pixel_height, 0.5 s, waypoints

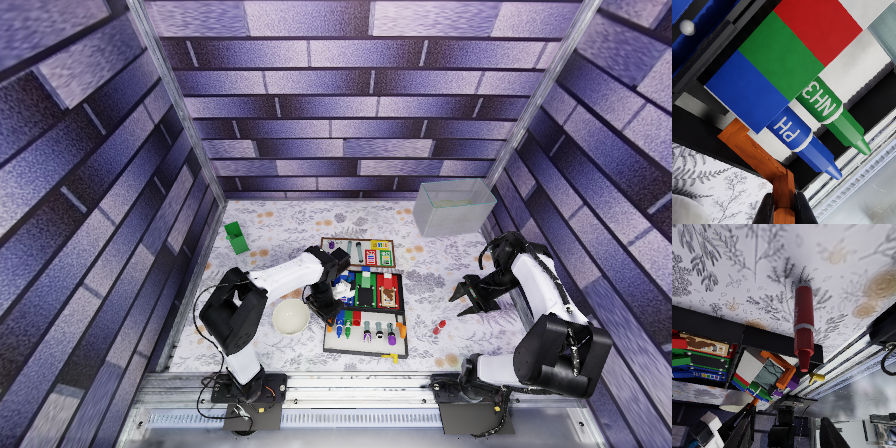R 342 731 315, -50 86 -10, 29 6 -96, 40. L -19 806 301, 16 93 -32, 65 -34 -67, 14. Camera 886, 0 76 65, 100 0 0

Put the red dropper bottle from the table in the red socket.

R459313136492510506499 L329321080500500500486
